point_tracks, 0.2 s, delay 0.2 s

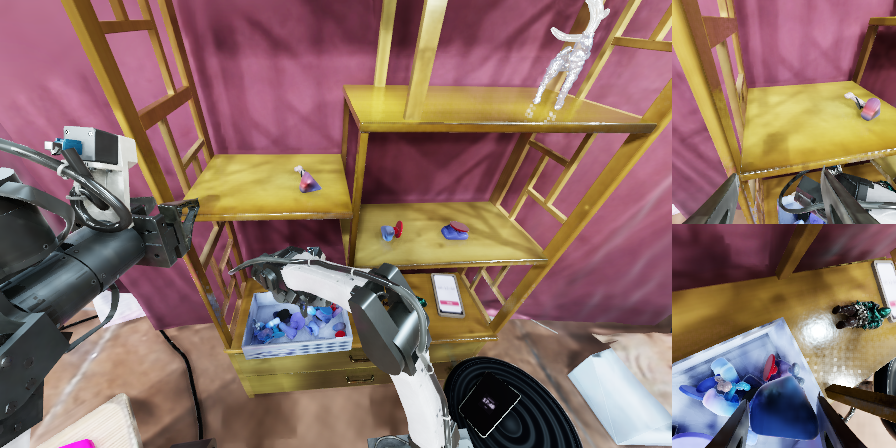R -31 192 719, 43 27 86, 90 -6 -43, 45. L -226 -26 356, 9 -50 86, 100 8 -5, 57. Camera 724, 3 -78 -63
0: (300.8, 291.5, 0.616)
1: (314.4, 293.2, 0.733)
2: (335.3, 294.4, 0.705)
10: (91.6, 259.8, 0.252)
11: (197.6, 207.5, 0.354)
12: (143.2, 203.1, 0.358)

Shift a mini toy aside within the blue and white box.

0: (298.3, 289.8, 0.612)
1: (312.6, 290.7, 0.729)
2: (332.3, 292.6, 0.703)
10: (91.8, 259.9, 0.252)
11: (198.0, 207.7, 0.354)
12: (143.0, 203.2, 0.358)
